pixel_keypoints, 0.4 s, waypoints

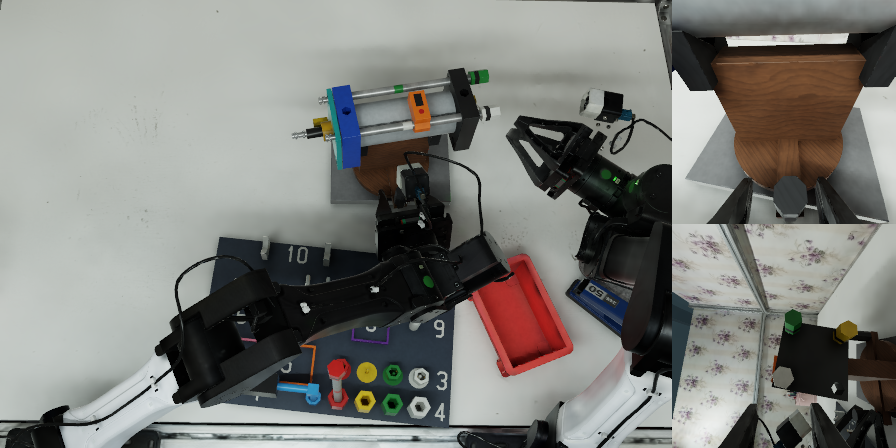R 239 -120 906, -81 -57 13, -3 27 96, 35. L 91 -41 1011, -18 -73 66, 98 -16 8, 42. Camera 990, 1 -34 -94

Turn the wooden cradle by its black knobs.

R763440500691348497678375502 L586552497572455496559459500
